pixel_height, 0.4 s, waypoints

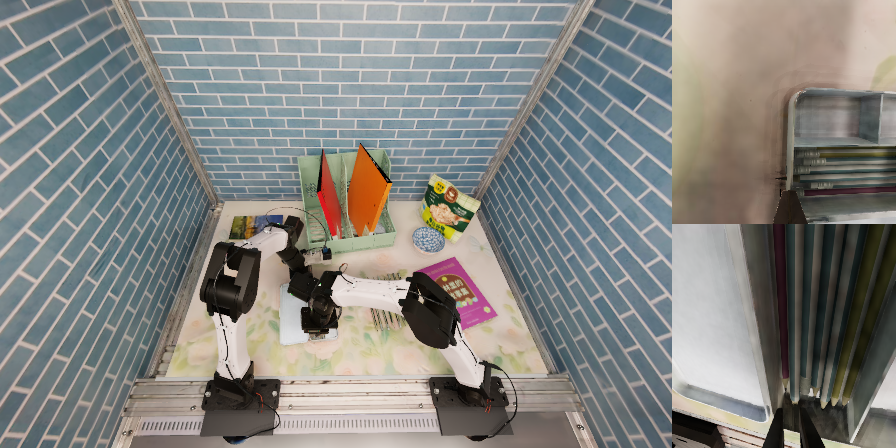R -56 851 276, -21 96 -20, 97 23 10, 10. L -79 846 461, 40 91 -8, 19 -16 -97, 0. Camera 885, 1 77 64, 100 -1 0

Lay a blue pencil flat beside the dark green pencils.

R315334025499500498499 L309280031498501503500
